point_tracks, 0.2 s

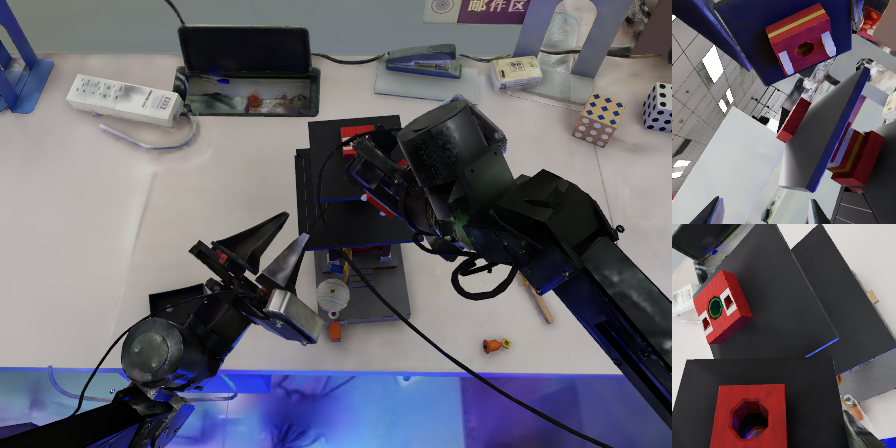R 60 -37 658, -30 -18 94, 75 57 35, 78. L -50 9 680, 60 -78 18, 49 53 69, 42. Camera 862, -1 -48 -88
0: (444.9, 205.9, 0.546)
1: (358.3, 161.5, 0.641)
2: (424.4, 215.4, 0.675)
10: (221.0, 320.4, 0.659)
11: (305.4, 246.5, 0.702)
12: (274.5, 216.6, 0.659)

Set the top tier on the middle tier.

0: (430.8, 185.9, 0.546)
1: (347.9, 139.2, 0.637)
2: (412.0, 177.0, 0.672)
10: (221.0, 320.4, 0.659)
11: (305.5, 246.6, 0.702)
12: (274.3, 216.4, 0.659)
